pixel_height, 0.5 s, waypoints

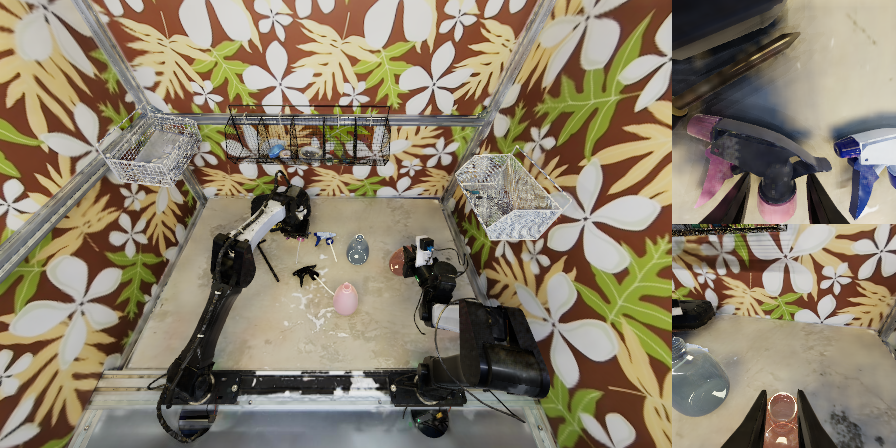R 248 661 423, -19 19 96, 98 1 19, 24. L -138 778 557, 17 98 13, 98 -15 -16, 45. Camera 797, 0 78 62, 100 -1 0

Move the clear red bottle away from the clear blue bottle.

R409249136500500500493 L301236021501500500501
